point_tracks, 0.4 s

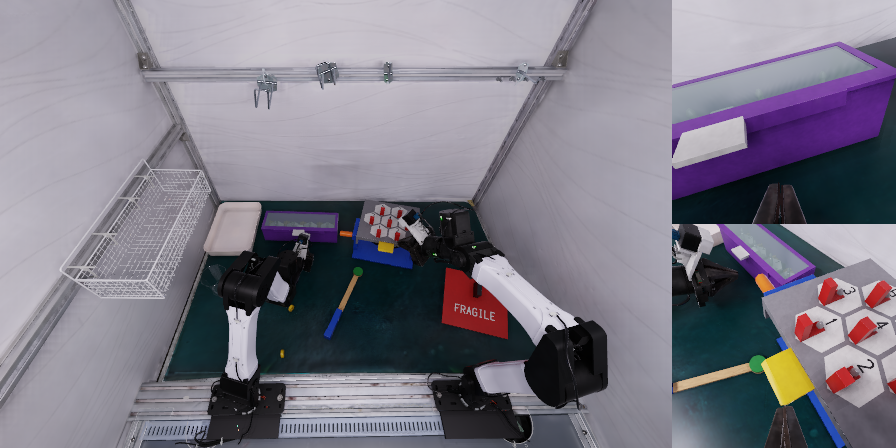R 198 60 821, -61 -2 79, 66 -57 49, 0. L -115 84 1026, 24 -56 79, 95 32 -6, 0. Camera 887, 0 -66 -75
0: (437.5, 247.4, 0.726)
1: (399.7, 245.7, 0.816)
2: (403.4, 241.7, 0.826)
10: (294.3, 268.1, 0.931)
11: (308.2, 247.0, 1.025)
12: (303.2, 245.3, 1.026)

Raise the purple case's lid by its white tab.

0: (437.5, 247.4, 0.726)
1: (399.8, 245.7, 0.816)
2: (403.4, 241.7, 0.826)
10: (292.7, 269.3, 0.938)
11: (302.4, 244.4, 1.025)
12: (297.1, 243.8, 1.026)
